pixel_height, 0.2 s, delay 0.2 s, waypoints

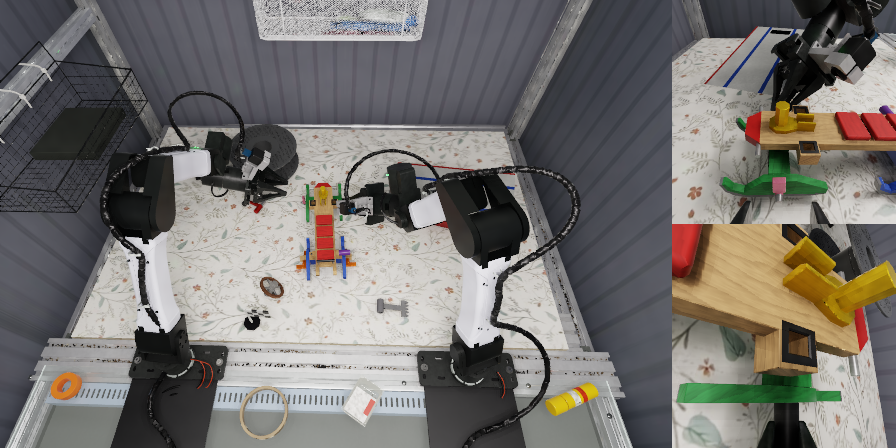R 28 772 600, -74 48 47, -3 -73 69, 13. L -143 711 598, 96 27 -2, -3 2 -100, 33. Camera 818, -1 83 56, 100 1 0

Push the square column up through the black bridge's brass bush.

R348206029499497501487 L283188103498499500501
